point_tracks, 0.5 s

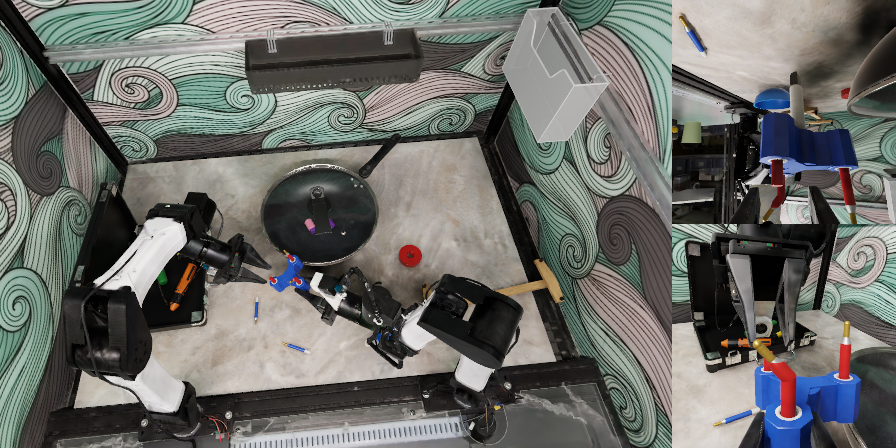R -71 134 874, -90 -34 26, 42 -83 37, 24. L -159 107 871, 80 42 42, 20 -85 48, 28. Camera 968, -3 -52 -86
0: (354.0, 307.4, 0.842)
1: (299.0, 294.7, 0.866)
2: (308.0, 276.8, 0.882)
10: (211.3, 251.5, 0.821)
11: (266.0, 263.4, 0.883)
12: (259.6, 283.7, 0.859)

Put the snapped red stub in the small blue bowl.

0: (353.9, 307.5, 0.842)
1: (301.4, 289.8, 0.870)
2: (305.6, 281.6, 0.877)
10: (219.5, 256.8, 0.827)
11: (273.7, 267.6, 0.888)
12: (267.7, 288.0, 0.865)
